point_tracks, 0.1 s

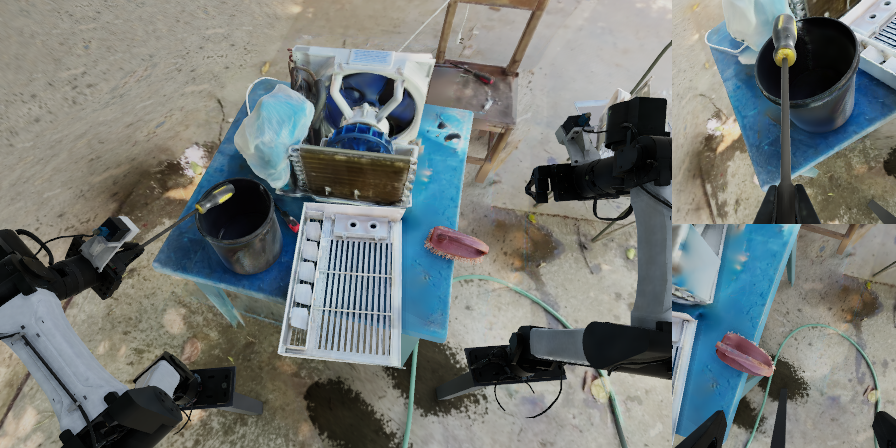R 429 -71 697, -1 4 100, 100 -6 1, 95. L -382 50 673, 36 -30 89, 70 71 -5, 13. Camera 882, -3 -51 -86
0: (600.4, 177.3, 0.577)
1: (525.3, 189.4, 0.696)
2: (583.1, 185.8, 0.697)
10: (70.3, 277.3, 0.567)
11: (140.7, 256.4, 0.673)
12: (129.0, 244.1, 0.674)

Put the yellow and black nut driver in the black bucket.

10: (73.4, 282.7, 0.560)
11: (141.0, 257.4, 0.666)
12: (133.6, 249.8, 0.666)
